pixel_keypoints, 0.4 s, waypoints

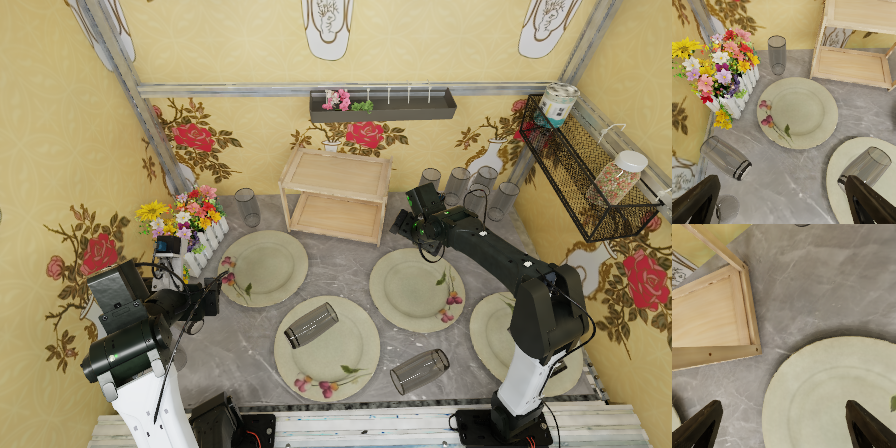R 210 30 930, -6 11 99, 87 49 -1, 90. L -274 113 645, 3 -22 97, 100 0 -3, 91. Camera 887, -1 -64 -77

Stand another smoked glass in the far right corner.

R542533447514547450548593404 L325632500
